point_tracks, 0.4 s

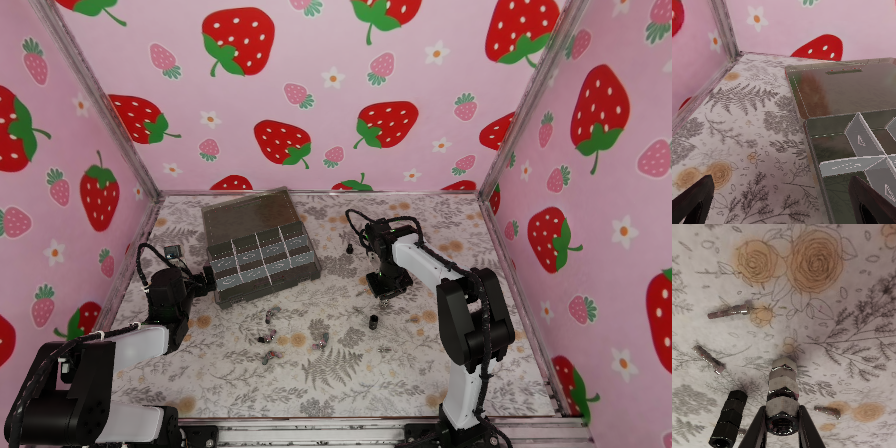R 132 190 916, 1 64 77, 94 -27 21, 23. L -389 119 917, -21 -45 87, 98 -15 15, 95. Camera 892, 0 -63 -78
0: (391.1, 271.8, 0.823)
1: (378.4, 298.4, 0.911)
2: (393.3, 293.4, 0.920)
10: (180.8, 297.4, 0.813)
11: (211.5, 265.0, 0.926)
12: (166.3, 272.6, 0.908)

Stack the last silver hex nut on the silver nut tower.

0: (390.8, 272.8, 0.827)
1: (380.0, 298.8, 0.916)
2: (391.3, 295.0, 0.923)
10: (180.8, 297.3, 0.813)
11: (211.5, 265.0, 0.926)
12: (166.3, 272.5, 0.908)
